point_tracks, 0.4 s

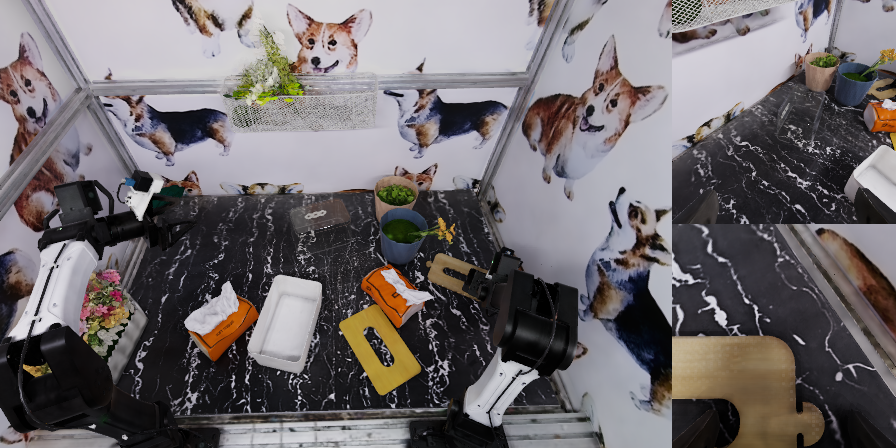R 426 176 985, 30 6 95, 88 36 -31, 81. L -340 -26 774, 71 -27 65, 66 56 -49, 84. Camera 882, -1 -65 -76
0: (493.0, 292.0, 0.871)
1: (470.0, 279.5, 1.001)
2: (506.4, 294.4, 0.970)
10: (121.5, 227.3, 0.697)
11: (192.7, 225.6, 0.749)
12: (171.7, 199.7, 0.800)

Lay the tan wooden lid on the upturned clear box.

0: (493.0, 292.1, 0.871)
1: (477.0, 282.4, 0.995)
2: (498.9, 291.3, 0.976)
10: (121.6, 227.3, 0.697)
11: (192.8, 225.7, 0.749)
12: (171.7, 199.7, 0.800)
